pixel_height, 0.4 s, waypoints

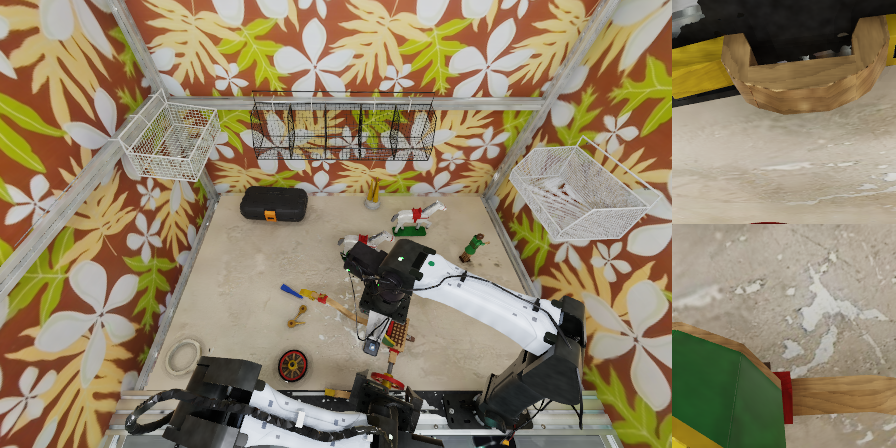R 104 640 228, -5 100 -3, -93 -4 36, 4. L 117 699 97, 26 72 65, -93 1 36, 93. Camera 799, 0 78 63, 100 0 0

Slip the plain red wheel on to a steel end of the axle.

R378316160500500500496 L383396101500498499501
